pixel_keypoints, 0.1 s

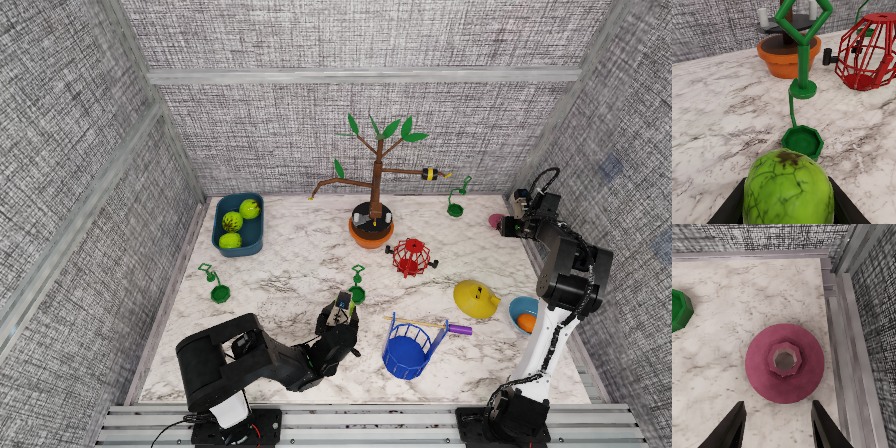R 570 5 1078, 3 -5 100, 100 2 -2, 49. L 21 223 869, 25 -48 84, 96 26 -13, 51. Camera 887, -1 -64 -77

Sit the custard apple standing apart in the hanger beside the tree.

R690501503660496503683497501 L501690501521634494498627493
